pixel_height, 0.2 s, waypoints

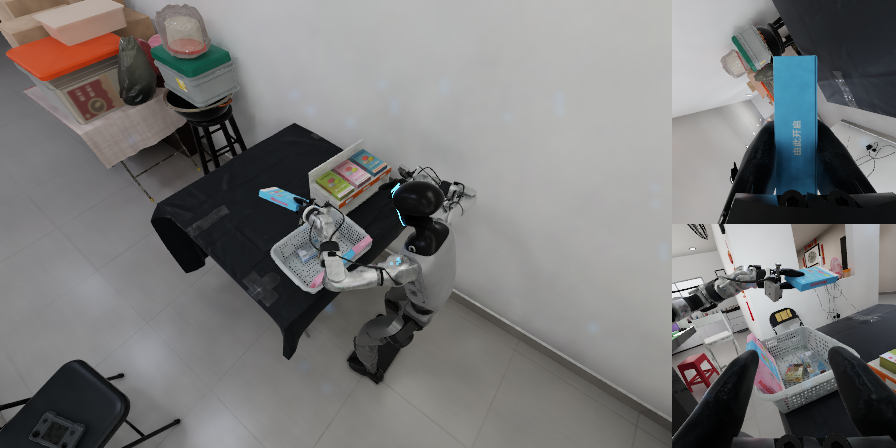R 194 927 898, -89 -9 -44, -45 24 86, 57. L -140 869 786, -59 28 76, -24 84 -49, 22. Camera 1172, 0 78 62, 100 0 0

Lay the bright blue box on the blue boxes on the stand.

R385189262497488499499 L307198317501536536495
